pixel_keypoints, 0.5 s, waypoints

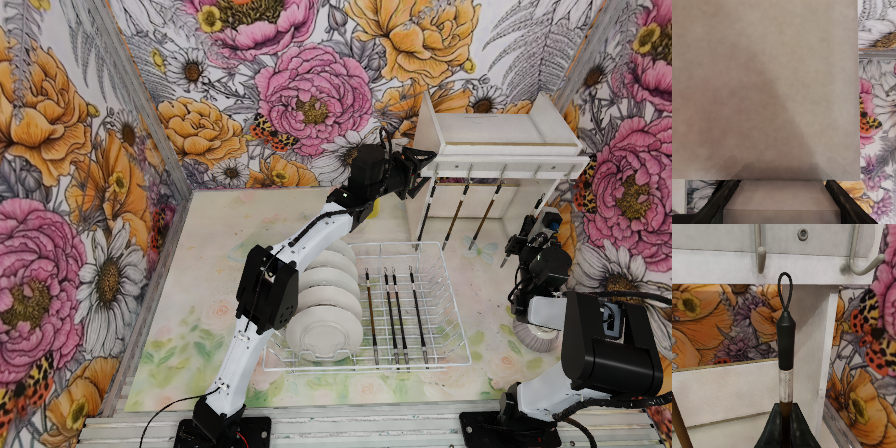R 478 -9 855, 24 -79 56, 97 18 -16, 7. L 219 -138 817, 89 -35 30, 0 -66 -75, 59. Camera 868, -1 -65 -76

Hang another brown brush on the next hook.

R697552492688486484696488485 L549437500594396506590429495
